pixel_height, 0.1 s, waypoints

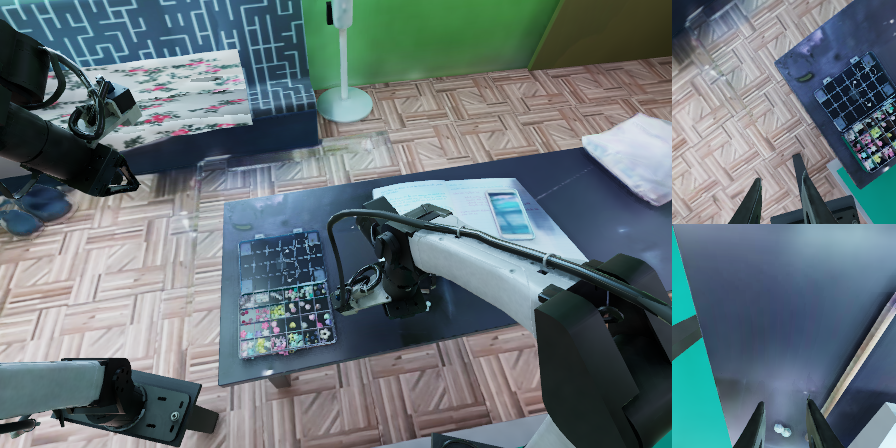R 108 635 232, 2 100 -4, -23 4 97, 27. L -320 410 344, 18 92 35, 90 -1 -44, 26. Camera 674, 0 84 55, 100 0 0

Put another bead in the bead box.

R412299050508475502501 L124181265500501500501
